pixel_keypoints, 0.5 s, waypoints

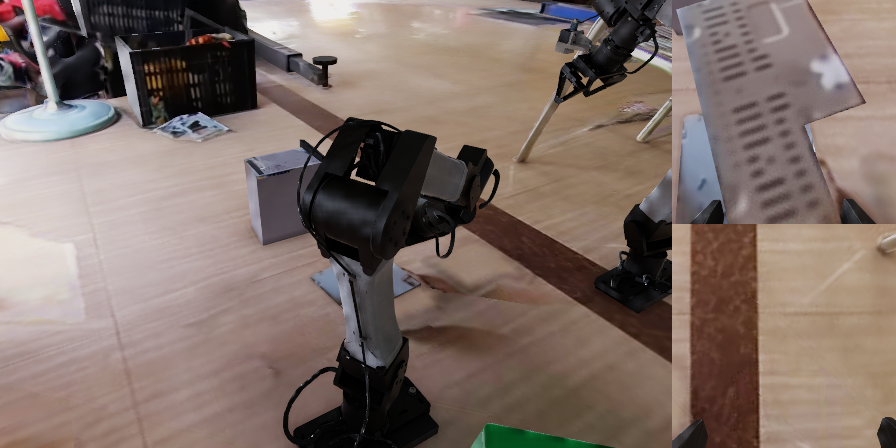R 529 -287 1014, -23 51 83, 87 -27 41, 95. L 122 12 861, -34 20 92, 89 -25 38, 65. Camera 611, 0 -85 -53

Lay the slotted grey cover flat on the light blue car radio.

R776241500 L523369526508398514488404532
